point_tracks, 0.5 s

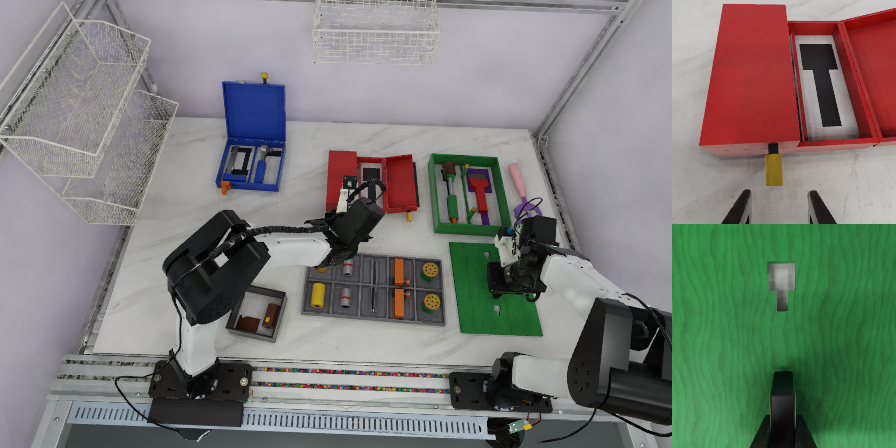R 377 139 893, -2 29 96, 100 4 1, 12. L 32 -23 923, 8 -35 93, 100 8 -6, 32. Camera 853, 2 -51 -86
0: (520.8, 274.9, 0.778)
1: (489.3, 282.9, 0.893)
2: (502.8, 283.5, 0.893)
10: (346.1, 233.1, 0.811)
11: (359.7, 215.5, 0.921)
12: (338.5, 213.9, 0.925)

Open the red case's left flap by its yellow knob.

0: (520.8, 274.9, 0.778)
1: (491.8, 283.0, 0.893)
2: (500.3, 283.4, 0.893)
10: (347.2, 229.3, 0.844)
11: (357.7, 213.5, 0.957)
12: (337.2, 212.6, 0.958)
